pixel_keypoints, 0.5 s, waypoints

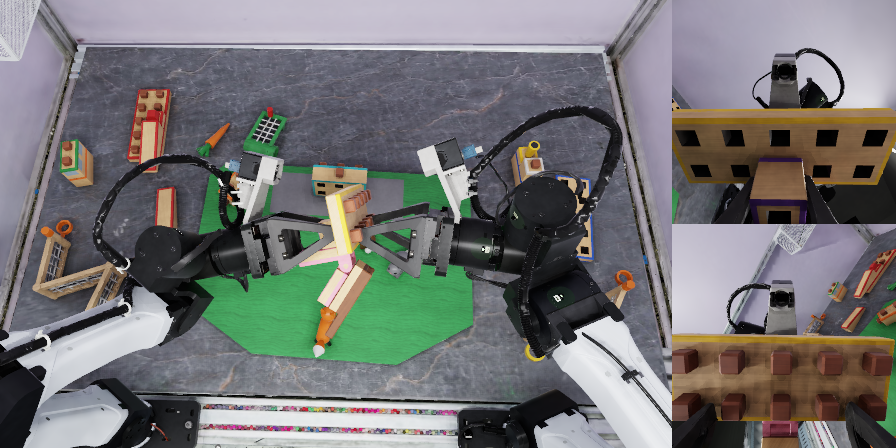R 44 7 602, -98 -13 17, 19 -16 97, 91. L -8 10 612, 96 -19 -21, -19 14 -97, 31. Camera 863, -2 -38 -93

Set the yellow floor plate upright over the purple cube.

R638528499529516494541494502 L403538500492514526495510476
